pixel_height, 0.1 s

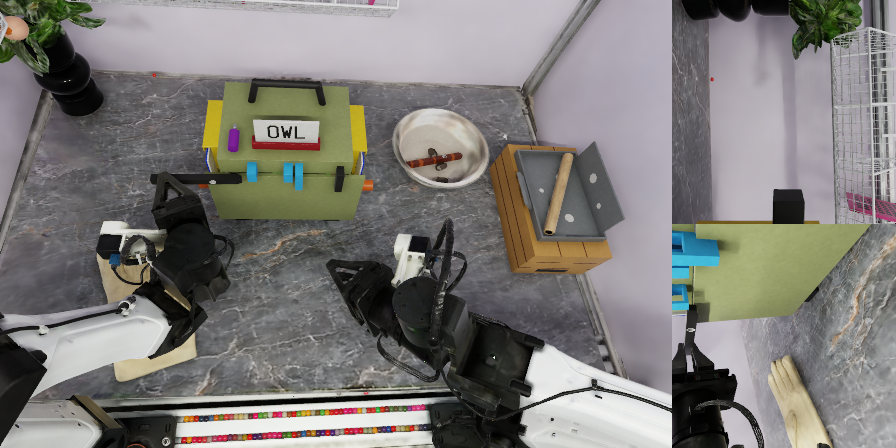R 56 563 201, -63 44 64, 37 89 -25, 30. L -209 552 332, -47 4 88, 4 -100 7, 12. Camera 734, 8 89 45, 100 -9 0

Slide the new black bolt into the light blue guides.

R338273171500500500501 L165179195506501497488
